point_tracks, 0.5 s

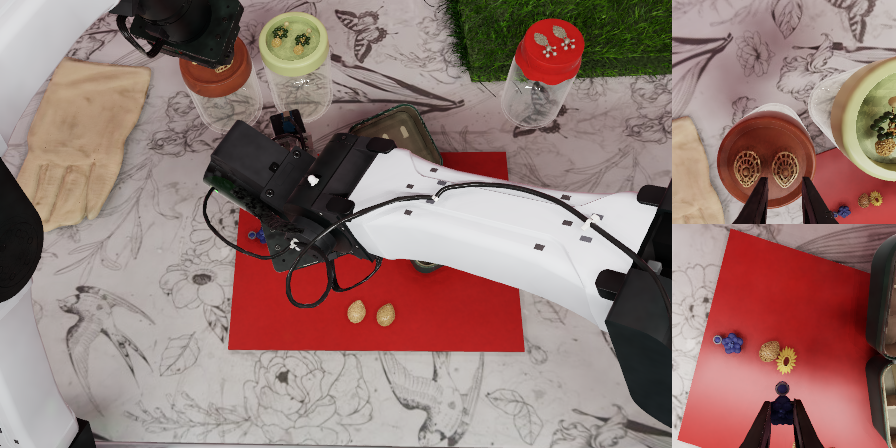R -23 8 700, -7 7 100, 95 -28 9, 17. L -134 -193 719, 17 12 98, 92 34 -21, 24. Camera 720, -6 -39 -92
0: (319.8, 224.0, 0.581)
1: (298.4, 236.1, 0.699)
2: (331.2, 226.3, 0.702)
10: (170.3, 2.8, 0.602)
11: (233.6, 57.4, 0.715)
12: (198.6, 46.2, 0.724)

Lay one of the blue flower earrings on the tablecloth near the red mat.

0: (354.8, 300.2, 0.560)
1: (312.8, 325.1, 0.667)
2: (331.5, 297.7, 0.678)
10: (157.2, 46.6, 0.550)
11: (230.9, 111.4, 0.658)
12: (200.7, 81.9, 0.672)
